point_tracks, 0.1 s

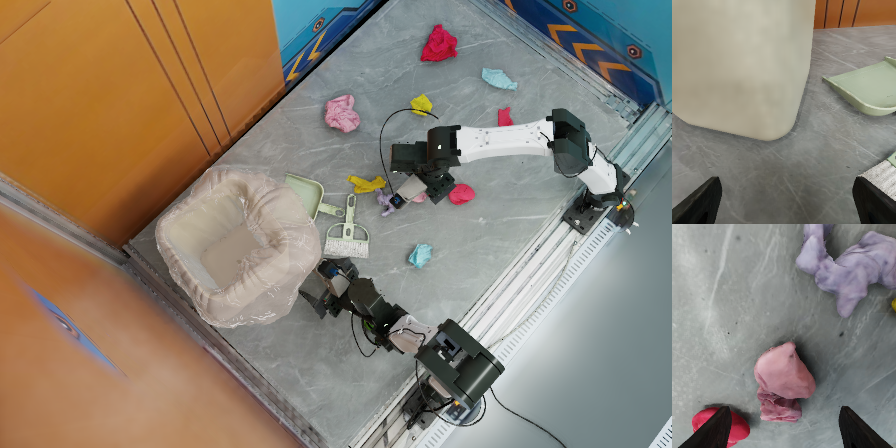R 216 -95 1440, 1 25 97, -66 -73 19, 75. L -47 124 1363, -76 -37 54, 58 -75 32, 92. Camera 1410, 1 -26 -97
0: (432.3, 168.1, 1.324)
1: (438.5, 199.2, 1.431)
2: (411.5, 171.1, 1.449)
10: (356.2, 300.5, 1.299)
11: (330.0, 259.1, 1.381)
12: (300.9, 297.0, 1.346)

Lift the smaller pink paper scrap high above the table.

0: (431.1, 170.6, 1.341)
1: (436.4, 201.0, 1.448)
2: (409.8, 173.6, 1.465)
10: (356.2, 300.5, 1.299)
11: (329.9, 259.1, 1.381)
12: (300.9, 297.0, 1.346)
